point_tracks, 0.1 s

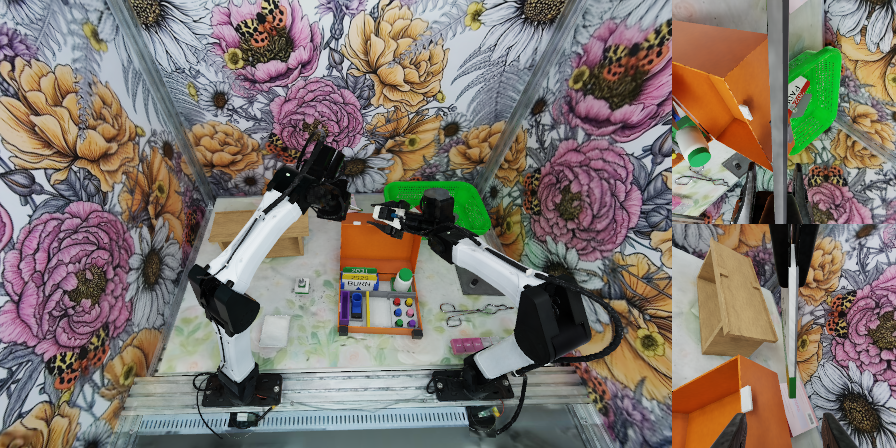R 107 -27 808, -84 -21 49, 24 -97 1, 45. L 28 -51 760, 44 10 89, 19 -98 2, 5. Camera 881, 0 -65 -76
0: (415.0, 223.2, 0.749)
1: (370.8, 225.5, 0.808)
2: (376.4, 203.3, 0.809)
10: (325.2, 196.3, 0.653)
11: (347.5, 200.3, 0.760)
12: (345.8, 209.3, 0.760)

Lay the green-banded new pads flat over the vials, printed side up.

0: (413.4, 220.8, 0.748)
1: (369.1, 222.7, 0.806)
2: (375.0, 200.1, 0.805)
10: (324.7, 196.4, 0.652)
11: (347.1, 200.9, 0.759)
12: (345.7, 208.2, 0.759)
